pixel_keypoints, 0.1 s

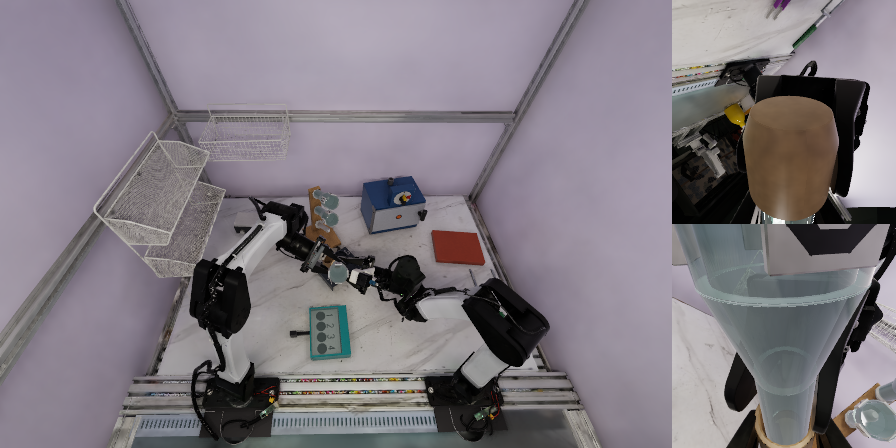R 12 118 777, -95 -27 14, 27 -96 -3, 36. L 7 118 740, 87 50 3, 50 -87 -2, 28. Camera 882, 1 -63 -78

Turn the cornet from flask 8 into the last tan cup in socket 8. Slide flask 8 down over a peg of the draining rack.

R545581500502573500506551500 L464532500506557500499574500
